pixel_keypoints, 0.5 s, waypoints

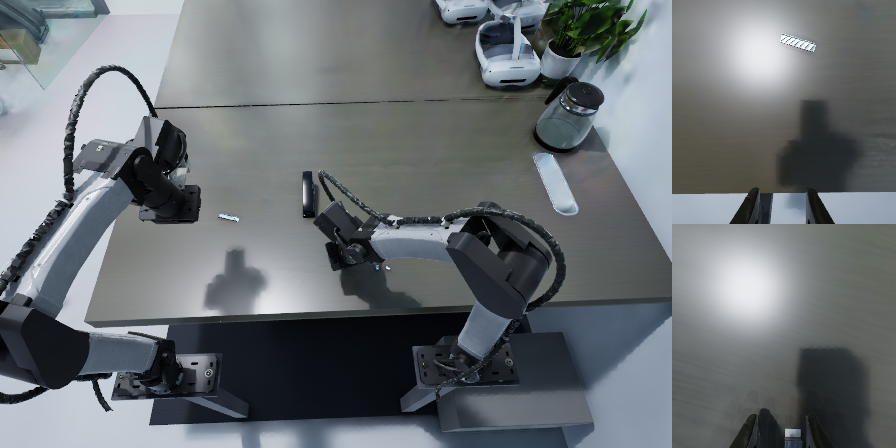R 19 73 905, -15 16 98, 95 -26 19, 29. L -298 -14 750, -1 28 96, 100 -2 2, 28. Camera 833, 1 -52 -85

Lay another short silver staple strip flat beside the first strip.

R525572497499549493521540492 L326458500362489500342490500
